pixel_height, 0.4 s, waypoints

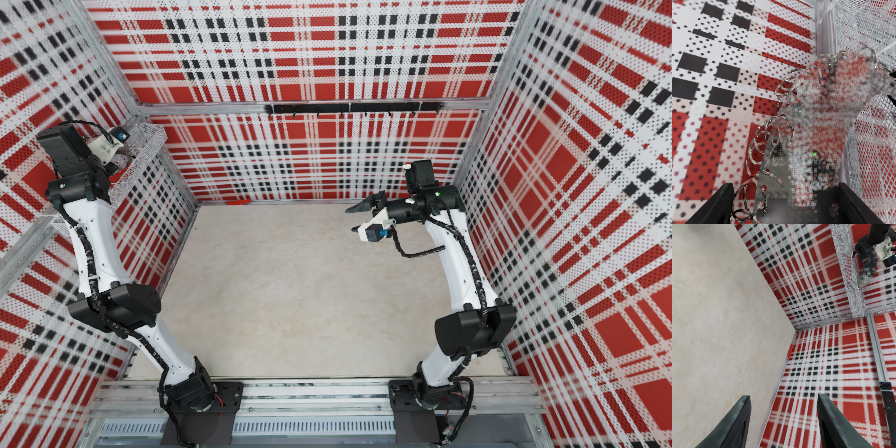R 37 520 448, -91 39 13, -29 -83 47, 49. L -646 409 580, -66 20 72, 36 93 7, 71. Camera 894, -1 77 64, 100 2 0

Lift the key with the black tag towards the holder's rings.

R354219374500500500501 L084155485499501499469
